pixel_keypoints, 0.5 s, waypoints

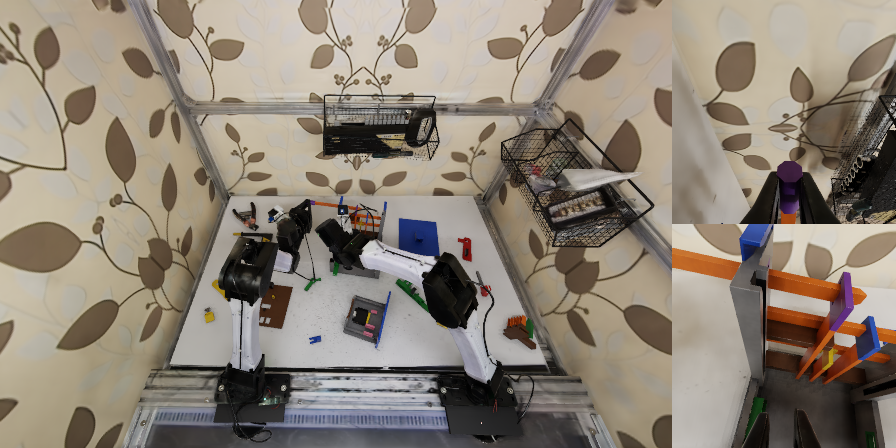R 34 31 944, 8 -29 95, 99 -4 -10, 15. L -102 -70 989, 24 -78 58, 0 -59 -80, 15. Camera 889, -1 -63 -78

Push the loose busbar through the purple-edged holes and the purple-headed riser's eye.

R514523476513502476520503477 L461510500471468506472473494
